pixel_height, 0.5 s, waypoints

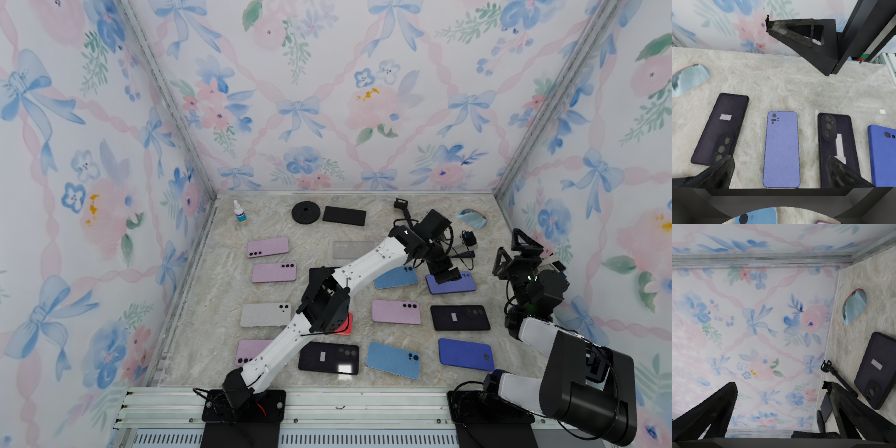R 474 673 476, 6 -1 100, 0 100 1, 91. L 338 756 461, 75 66 7, 9 0 -100, 91. Camera 885, 0 78 63, 100 0 0

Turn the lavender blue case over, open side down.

R509243212500500500501 L452263126501499499501
